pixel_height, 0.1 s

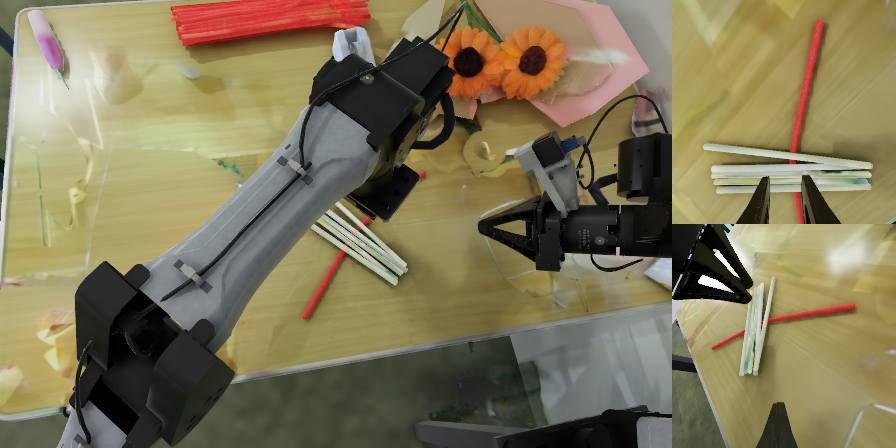R 242 544 215, -81 55 21, 53 54 65, 0. L 88 550 256, 14 98 13, 79 -3 -61, 24. Camera 621, 8 93 36, 100 -9 0

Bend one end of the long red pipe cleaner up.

R488227078500500500500 L373201050502521503503
